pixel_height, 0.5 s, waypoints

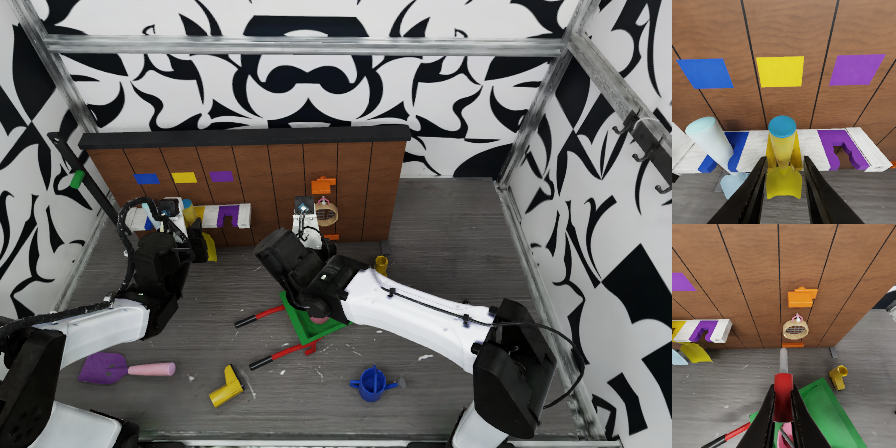R -43 632 465, -4 51 86, 100 0 4, 16. L -304 683 549, -5 21 98, 100 1 5, 40. Camera 870, 1 78 63, 100 -2 0

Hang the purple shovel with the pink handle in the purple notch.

R308242238500500500486 L182235195485503520501
